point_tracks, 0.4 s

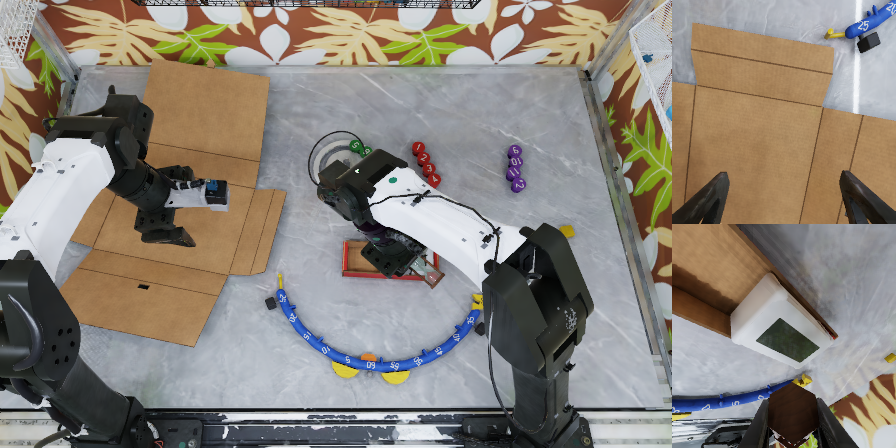R 127 59 811, 42 40 82, 67 -75 2, 32. L -239 -6 808, 33 40 86, -3 91 -41, 75. Camera 854, 0 -41 -91
0: (388.9, 232.0, 0.713)
1: (402.6, 271.4, 0.810)
2: (423.2, 248.1, 0.811)
10: (142.7, 187.1, 0.705)
11: (187.2, 247.2, 0.789)
12: (195.6, 195.1, 0.828)

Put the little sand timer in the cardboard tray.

0: (363.7, 221.4, 0.715)
1: (379.3, 257.0, 0.815)
2: (383.7, 246.3, 0.821)
10: (142.6, 187.1, 0.706)
11: (187.1, 247.3, 0.789)
12: (195.5, 195.0, 0.828)
